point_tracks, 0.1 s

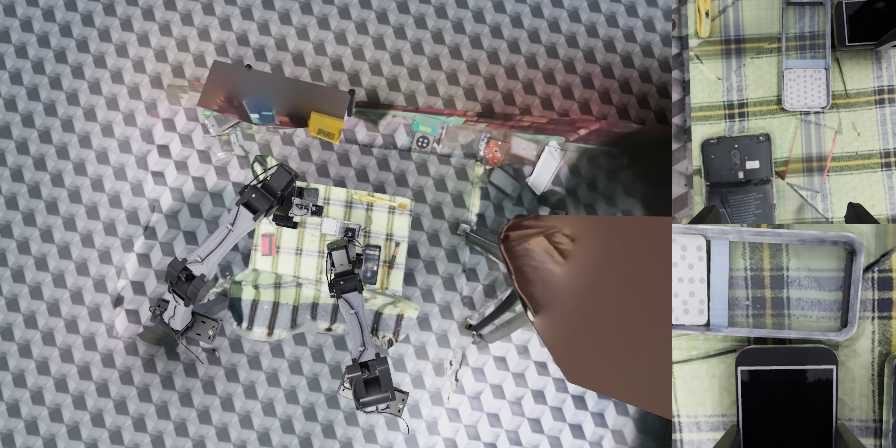R 30 97 1305, 5 -28 96, 99 15 -1, 47. L -100 -38 1216, 44 14 88, -19 98 -6, 69. Camera 1331, 0 -5 -100
0: (344.6, 270.2, 1.190)
1: (335.0, 253.6, 1.305)
2: (356.4, 256.7, 1.305)
10: (278.0, 203.0, 1.110)
11: (298.5, 225.8, 1.214)
12: (304.5, 195.8, 1.219)

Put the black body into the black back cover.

0: (344.9, 270.9, 1.192)
1: (336.3, 254.8, 1.308)
2: (356.2, 257.9, 1.307)
10: (278.8, 202.3, 1.110)
11: (299.1, 225.4, 1.213)
12: (305.1, 195.1, 1.219)
